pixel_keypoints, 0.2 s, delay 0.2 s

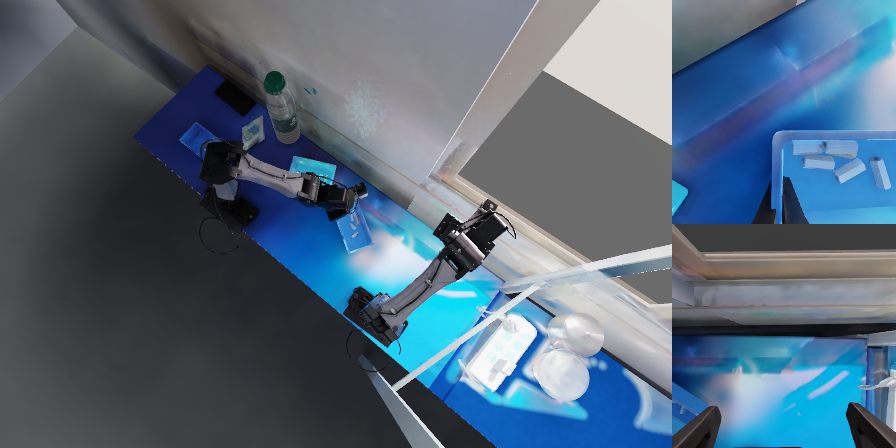R 335 28 1070, 28 -15 95, 81 57 -15, 92. L 30 -55 1335, 45 12 89, 35 89 -29, 3. Camera 1348, 0 -24 -97

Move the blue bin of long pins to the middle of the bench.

R627529500 L494467511512479511511473509
